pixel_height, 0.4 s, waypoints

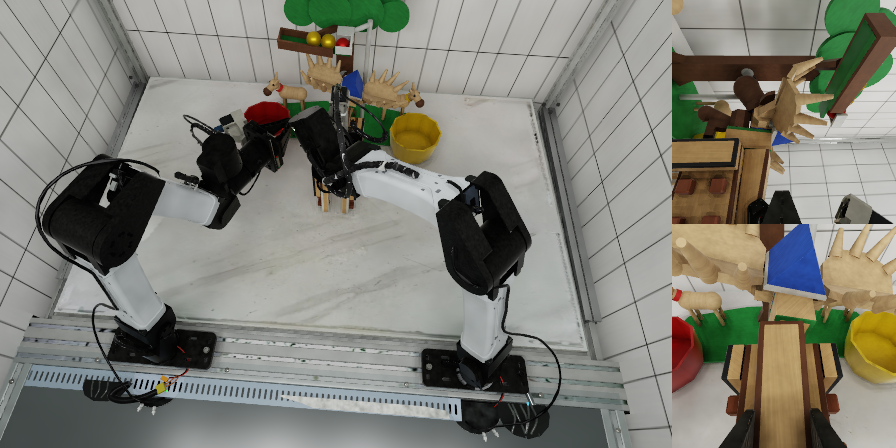R 13 663 581, 12 49 86, 99 -2 -13, 31. L -96 641 586, 59 -2 81, -2 -100 -1, 0. Camera 847, 1 88 48, 100 -1 0

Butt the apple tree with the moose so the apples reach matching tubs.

R338120198504499504469 L286129194498500501500
